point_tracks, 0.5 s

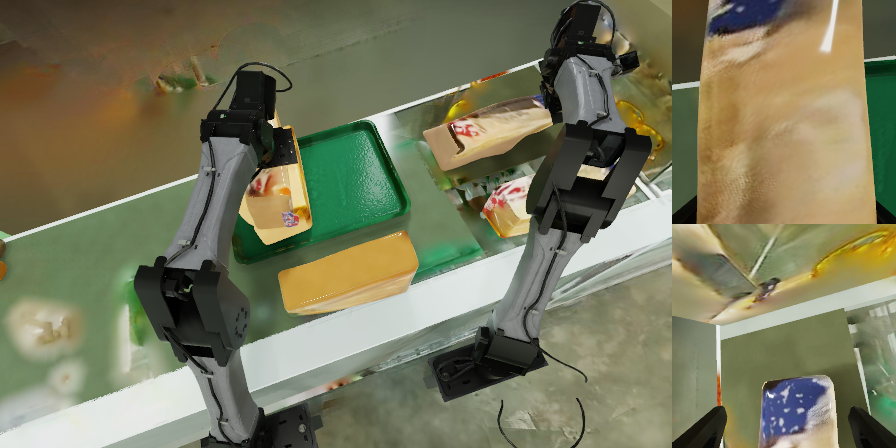R 498 -283 785, 58 -8 81, 20 98 -4, 91. L -150 -140 746, -13 -5 99, 97 -21 12, 84. Camera 770, -9 -44 -90
0: (562.8, 79.2, 0.688)
1: (561.0, 68.0, 0.788)
2: (572.7, 117.5, 0.783)
10: (257.8, 146.7, 0.627)
11: (287.6, 151.1, 0.752)
12: (237.2, 160.8, 0.740)

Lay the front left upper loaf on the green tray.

0: (562.8, 79.3, 0.688)
1: (560.9, 67.8, 0.788)
2: (572.7, 117.8, 0.783)
10: (257.7, 147.0, 0.627)
11: (277.8, 152.6, 0.749)
12: (247.4, 158.5, 0.742)
